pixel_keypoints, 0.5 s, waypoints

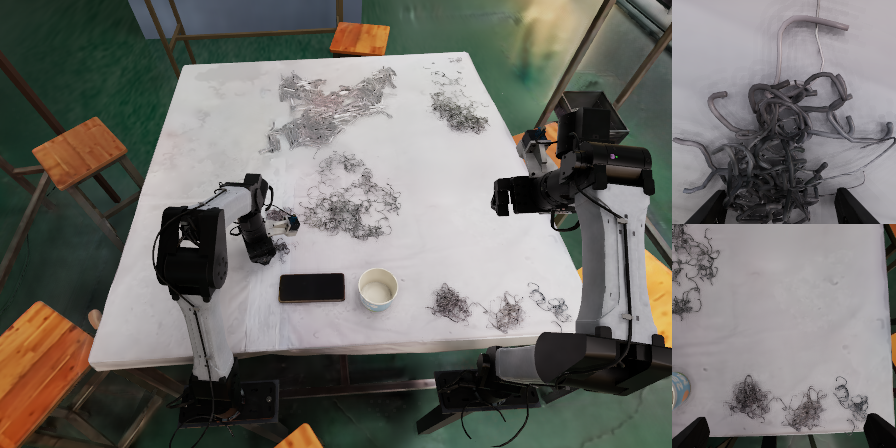R 357 -42 704, 1 13 99, 100 -4 0, 95. L -203 76 993, 1 57 82, 39 76 -53, 67. Camera 868, -2 -57 -82

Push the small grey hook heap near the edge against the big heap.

R719448500 L441499524453552524441521517
